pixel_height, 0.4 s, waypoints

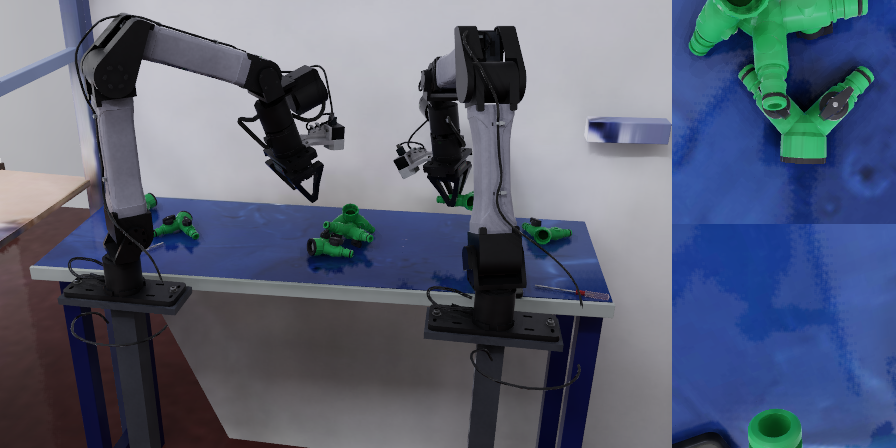R 233 513 1345, 16 99 4, 50 -12 86, 23. L -62 469 1278, 29 93 22, 50 5 -86, 67. Camera 610, 0 39 92, 100 0 0

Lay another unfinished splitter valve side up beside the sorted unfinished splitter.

R475218052507521499477 L301195133494500504501
